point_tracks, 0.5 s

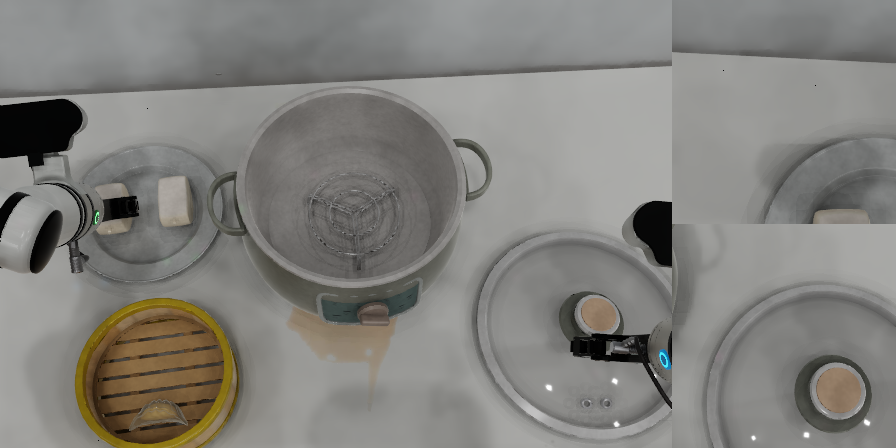R 279 125 700, 3 18 98, 100 9 -4, 62. L -273 -19 861, -6 -7 100, 99 -12 5, 33. Camera 796, 0 -44 -90
0: (673.0, 351.0, 0.582)
1: (577.4, 347.4, 0.702)
2: (661.4, 355.3, 0.698)
10: (80.4, 213.4, 0.741)
11: (132.2, 205.8, 0.862)
12: (88.3, 210.8, 0.860)

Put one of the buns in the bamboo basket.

0: (673.1, 351.1, 0.582)
1: (577.3, 347.4, 0.702)
2: (661.6, 355.3, 0.698)
10: (57.2, 195.0, 0.669)
11: (116.6, 189.7, 0.790)
12: (69.8, 195.0, 0.787)
